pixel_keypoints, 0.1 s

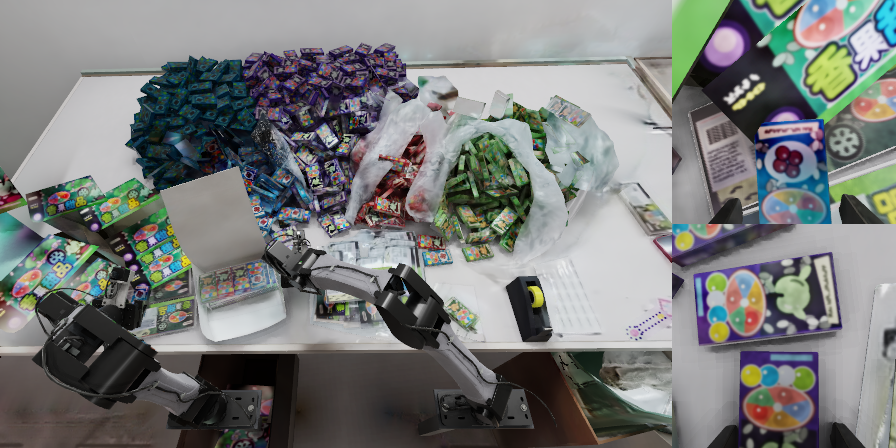R -102 138 993, -12 10 99, 99 -5 12, 54. L -530 207 919, -1 -11 99, 99 15 3, 56. Camera 917, -3 -56 -83

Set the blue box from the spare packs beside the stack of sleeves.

R465574504452571503475569503 L273647513317624512286618511
